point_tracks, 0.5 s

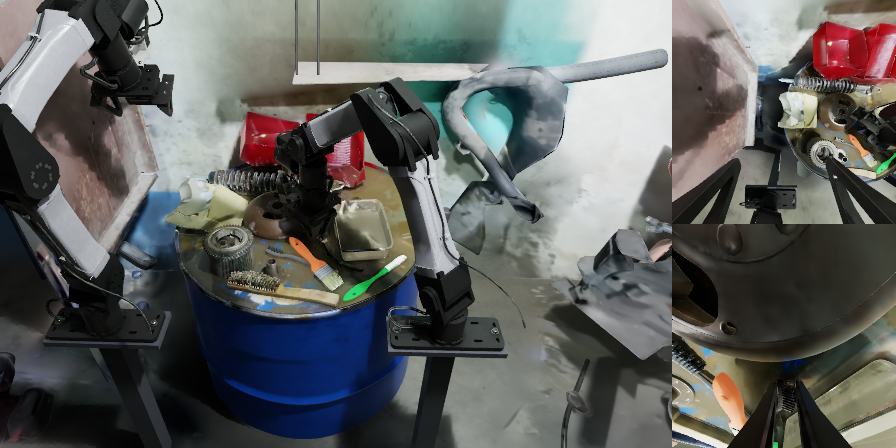R -44 22 1172, 0 77 64, 72 -45 53, 22. L -360 -216 992, 1 38 92, 100 1 -2, 92. Camera 790, 0 -77 -64
0: (314.3, 190.1, 1.095)
1: (308.9, 238.1, 1.161)
2: (322.9, 229.5, 1.183)
10: (118.9, 67.1, 0.881)
11: (173.6, 109.4, 0.991)
12: (114.3, 108.8, 0.993)

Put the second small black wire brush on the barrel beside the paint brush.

0: (313.0, 193.3, 1.093)
1: (307.0, 242.6, 1.156)
2: (323.8, 232.0, 1.183)
10: (118.9, 67.0, 0.881)
11: (173.6, 109.3, 0.991)
12: (114.3, 108.7, 0.993)
